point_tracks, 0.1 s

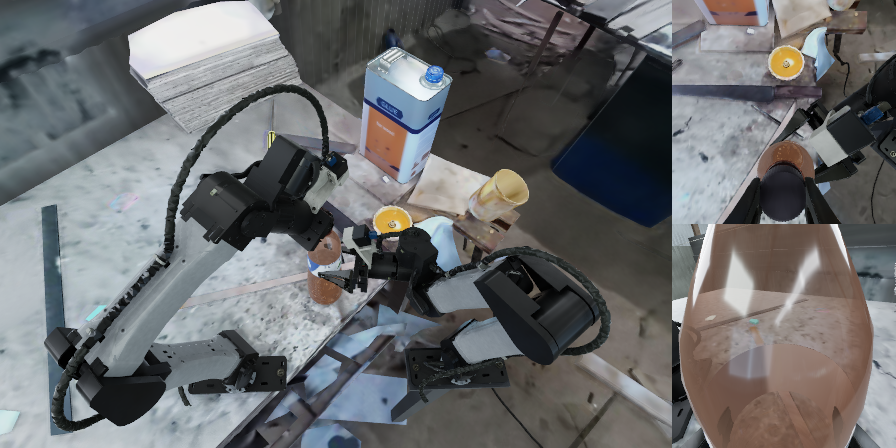R -19 74 780, -99 -8 14, 15 -79 59, 68. L -25 -6 668, 40 7 91, 73 57 -37, 30. Camera 853, 0 -54 -84
0: (385.4, 265.5, 0.763)
1: (323.2, 278.7, 0.754)
2: (330.2, 242.3, 0.806)
10: (286.2, 214.7, 0.558)
11: (332.2, 229.0, 0.659)
12: (311.8, 212.9, 0.677)

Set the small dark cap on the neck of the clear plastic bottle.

0: (385.5, 265.6, 0.763)
1: (323.4, 277.7, 0.755)
2: (330.0, 243.2, 0.804)
10: (286.2, 214.7, 0.558)
11: (331.9, 228.8, 0.659)
12: (312.1, 213.1, 0.677)
